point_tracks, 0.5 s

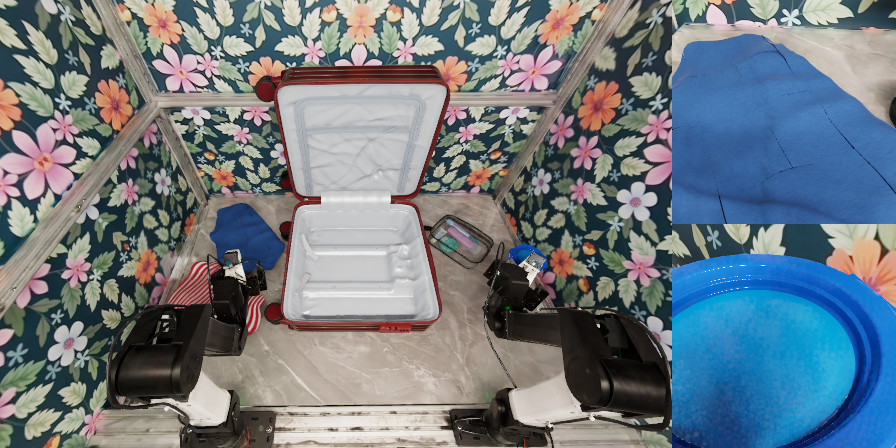R 519 144 798, 71 -29 65, 67 56 -49, 94. L -273 125 825, -17 -56 81, 99 -10 13, 94. Camera 805, 0 -63 -77
0: (506.7, 294.2, 0.720)
1: (500.9, 262.5, 0.825)
2: (541.0, 288.8, 0.770)
10: (237.6, 298.9, 0.728)
11: (262.4, 264.6, 0.833)
12: (222.0, 269.3, 0.818)

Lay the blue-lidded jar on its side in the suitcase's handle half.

0: (508.0, 288.1, 0.735)
1: (500.3, 256.5, 0.840)
2: (540.1, 281.0, 0.788)
